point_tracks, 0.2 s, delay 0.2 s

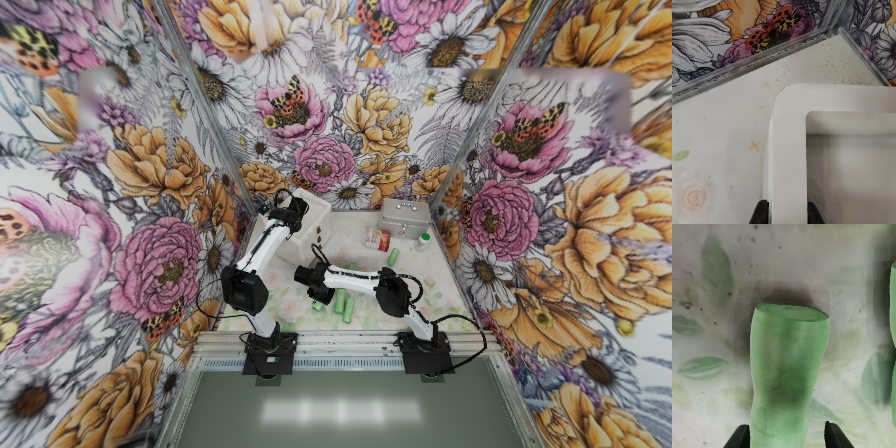R -64 331 834, -4 65 76, 91 33 -23, 42. L -261 23 819, -60 11 79, 50 -73 47, 17. Camera 901, 1 -65 -76
0: (321.0, 288.0, 0.743)
1: (315.3, 295.5, 0.842)
2: (327.8, 301.5, 0.827)
10: (286.7, 226.6, 0.723)
11: (278.7, 226.1, 0.827)
12: (273.2, 232.4, 0.810)

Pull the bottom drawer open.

0: (340.5, 264.4, 0.771)
1: (323.8, 270.5, 0.858)
2: (336.4, 270.8, 0.881)
10: (286.7, 226.6, 0.723)
11: (277.7, 227.3, 0.824)
12: (274.2, 231.2, 0.813)
